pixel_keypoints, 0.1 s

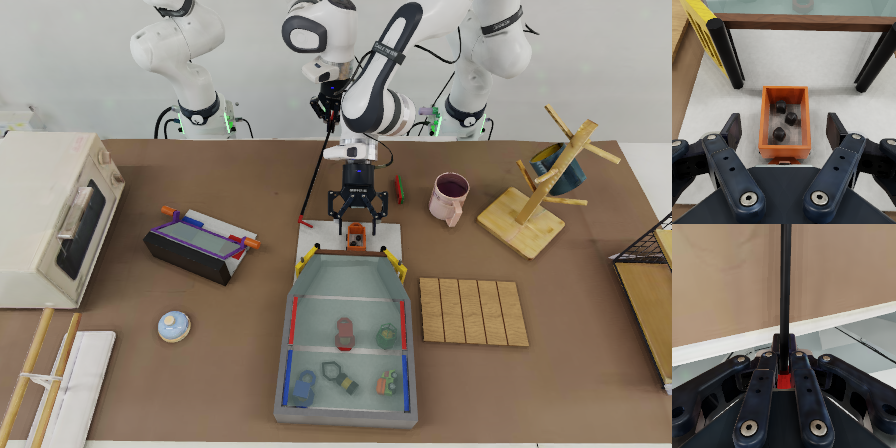R -14 -278 1232, -8 69 72, -98 -19 7, 9. L 50 23 1014, -2 100 7, -100 -2 0, 76. Camera 886, 1 -58 -82

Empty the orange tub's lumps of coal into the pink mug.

R498300500498358500491355500 L522448503502523504539524504
